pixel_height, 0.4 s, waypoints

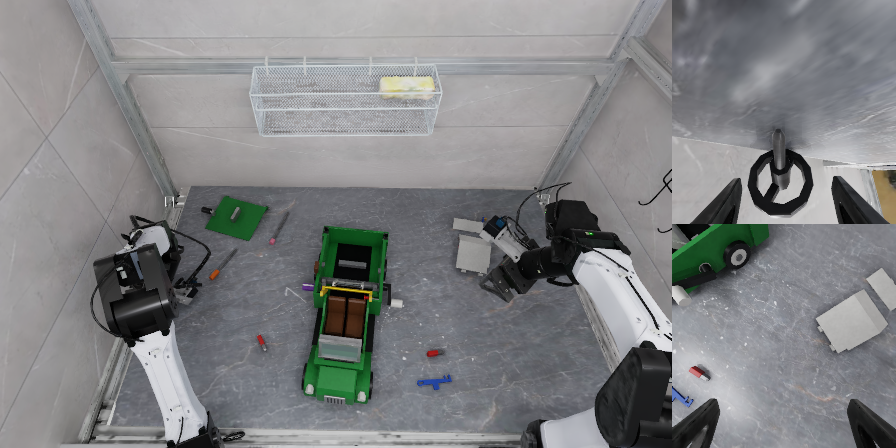R 341 717 452, -35 85 39, 73 -1 68, 93. L -456 866 406, -43 78 -46, 73 -1 -68, 67. Camera 899, 0 78 63, 100 0 0

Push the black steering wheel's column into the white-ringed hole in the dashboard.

R496272183500500500501 L144321032501502500499
